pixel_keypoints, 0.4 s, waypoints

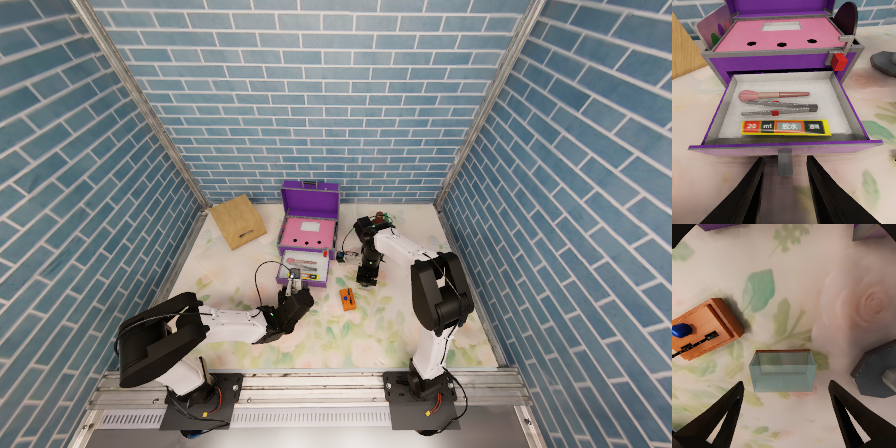R 110 181 823, -4 63 78, 21 -75 62, 89. L -128 221 799, 7 -31 95, 100 7 -5, 43. Camera 801, 1 -64 -77

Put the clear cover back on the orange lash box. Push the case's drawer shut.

R535549501528597495532554505 L456626500474594500454592500
